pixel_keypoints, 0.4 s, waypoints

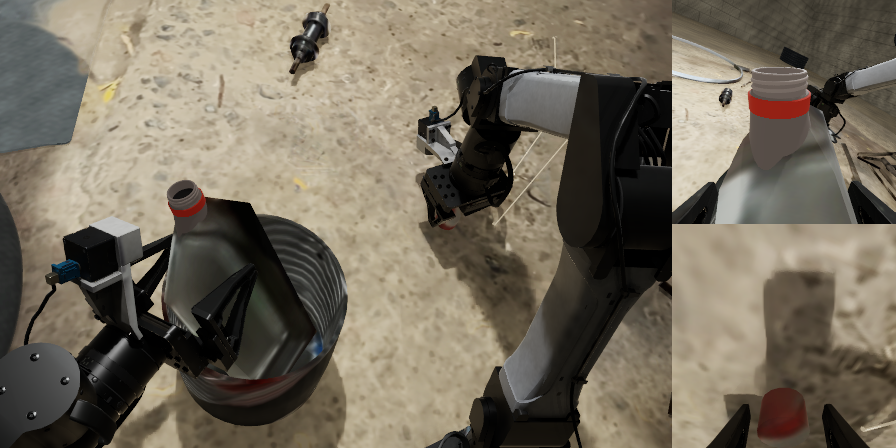R 165 -15 860, -12 52 85, 91 -28 30, 54. L -119 35 546, 51 -69 51, 84 26 -48, 95. Camera 717, 14 -51 -85

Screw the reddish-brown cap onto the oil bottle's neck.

R641411496590495497635472499 L280718505419589508327533505
